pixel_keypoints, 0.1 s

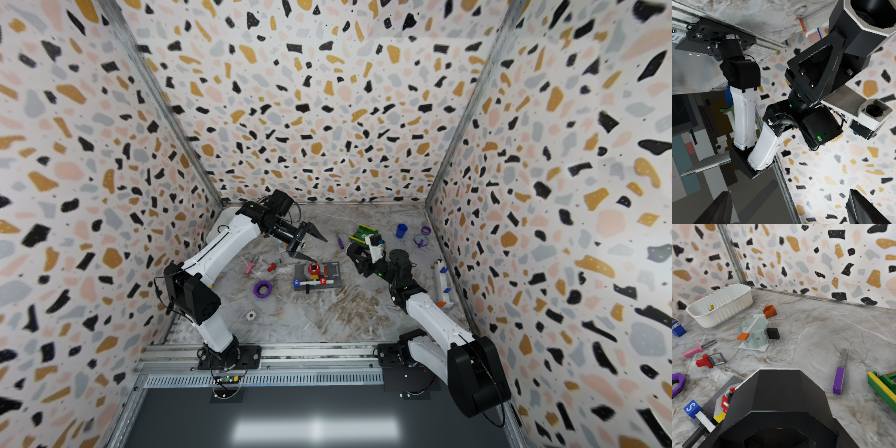R 80 106 815, -67 -38 63, 74 -34 58, 58. L -55 82 695, 86 49 13, 44 -85 29, 70. Camera 898, 1 -64 -77

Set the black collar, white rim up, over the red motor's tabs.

R545567468512543454518535432 L449511500490518502475560498
